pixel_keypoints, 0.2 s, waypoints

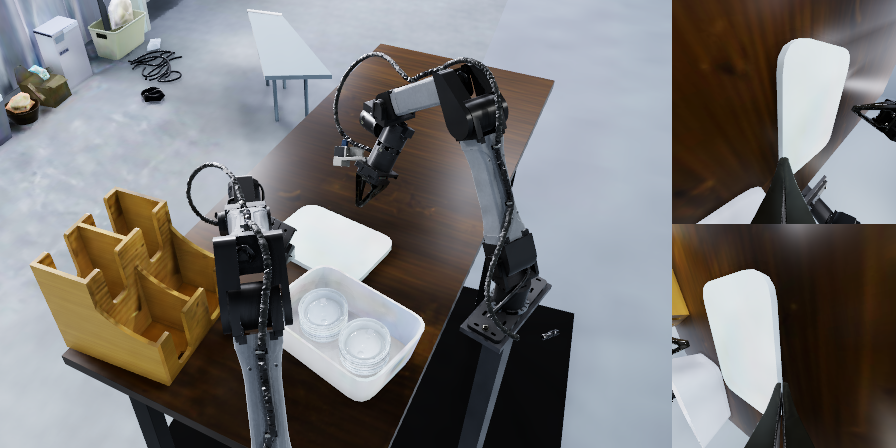R 55 -50 1425, -43 85 30, 52 -4 85, 3. L -92 63 1277, 37 26 89, 46 -89 7, 0. Camera 939, 0 -76 -65

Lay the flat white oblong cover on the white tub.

R548392498521462496524463492 L428527505459541504454555504
